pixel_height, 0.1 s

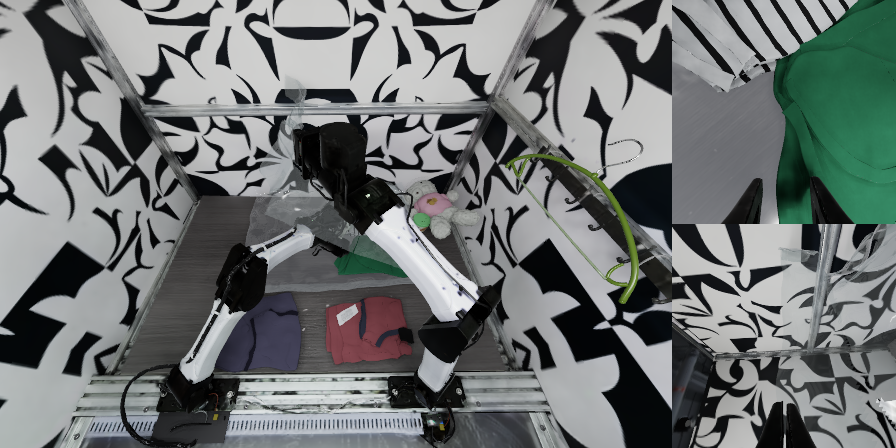R -81 291 485, -52 -1 86, -7 100 -3, 1. L 30 778 502, 44 86 24, 76 -22 -62, 33. Camera 801, 0 78 63, 100 0 0

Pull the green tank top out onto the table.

R298135510500500500499 L342251018499499502467
